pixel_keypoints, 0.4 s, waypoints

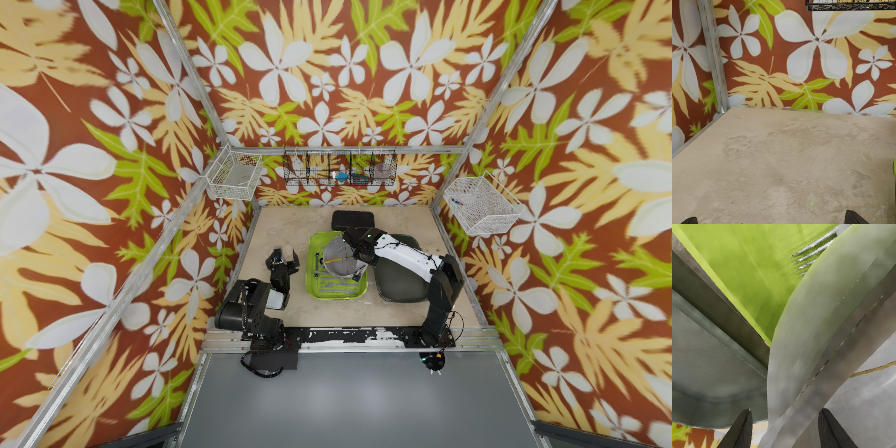R 139 157 847, 15 36 92, -88 -37 29, 42. L -251 140 895, -20 -64 74, 98 -15 13, 93. Camera 893, 0 -63 -78

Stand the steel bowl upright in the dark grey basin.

R531542512538556508523545513
